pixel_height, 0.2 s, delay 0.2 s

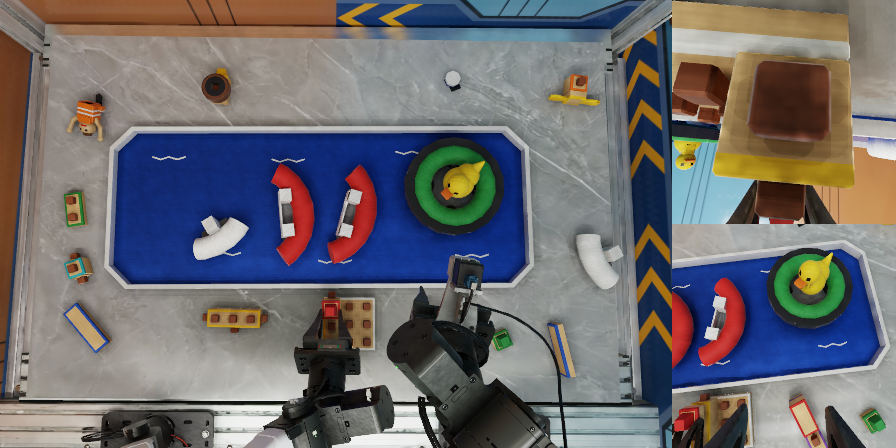R 154 649 -43, 9 81 58, 99 -1 -14, 53. L -4 786 -86, 6 64 77, -100 9 0, 30. Camera 860, 1 100 10, 100 -1 0

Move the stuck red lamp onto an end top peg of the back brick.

L333317069498501499470
